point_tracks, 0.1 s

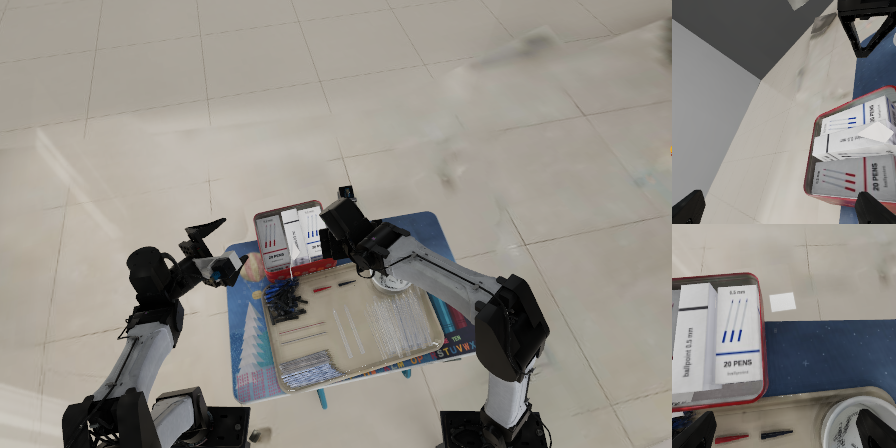R 29 25 951, -11 -12 99, 98 -16 9, 93. L -221 36 875, 64 -55 53, 39 83 39, 94. Camera 966, 0 -56 -83
0: (357.2, 243.7, 0.832)
1: (324.6, 239.0, 0.946)
2: (372.8, 230.8, 0.956)
10: (184.2, 276.4, 0.812)
11: (244.7, 262.5, 0.898)
12: (218.1, 218.6, 0.853)

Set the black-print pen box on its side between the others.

0: (364.9, 242.6, 0.816)
1: (329.4, 239.1, 0.928)
2: (378.9, 230.9, 0.941)
10: (184.3, 276.4, 0.812)
11: (244.7, 262.6, 0.898)
12: (218.1, 218.6, 0.853)
